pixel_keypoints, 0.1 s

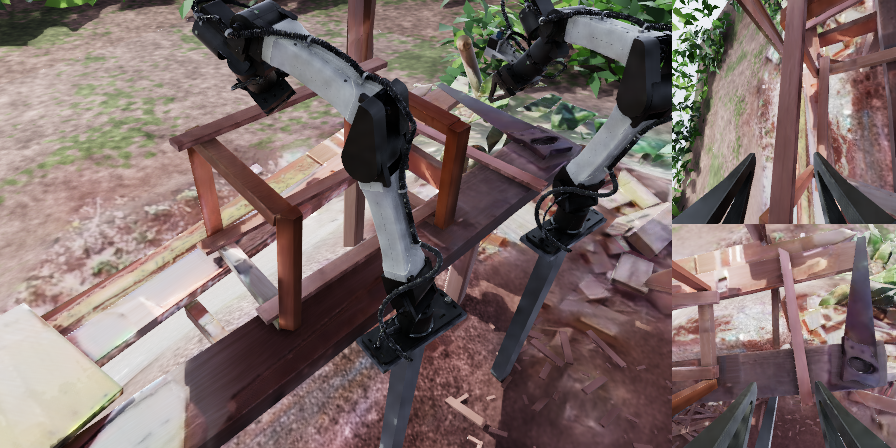R 402 -316 1221, -31 37 87, 79 -41 46, 60. L -125 -258 973, 10 1 100, 61 79 -7, 60. Camera 814, 0 -72 -69

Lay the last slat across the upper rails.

R692275529645320524666303528 L425271444452320453424278450
